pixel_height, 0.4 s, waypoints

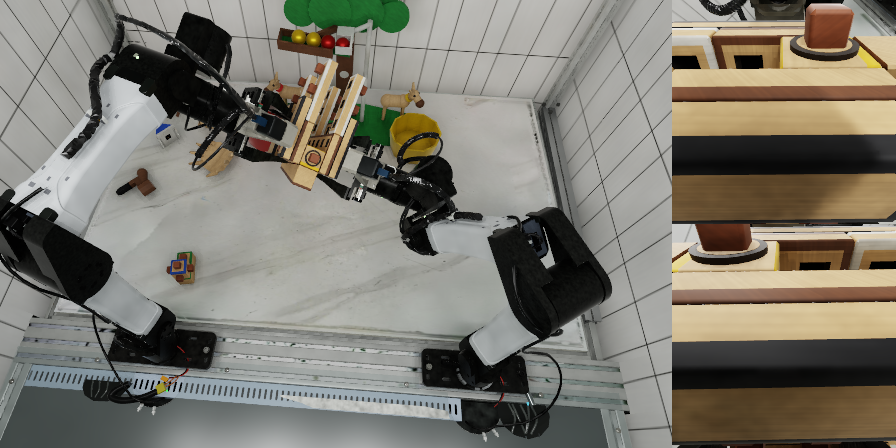R -17 559 437, -93 -22 29, 37 -50 79, 63. L -77 529 446, 78 63 3, -37 50 -79, 63. Camera 847, 1 88 48, 100 -1 0

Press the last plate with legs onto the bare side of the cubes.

R324156288502500500466 L287141319498501499458
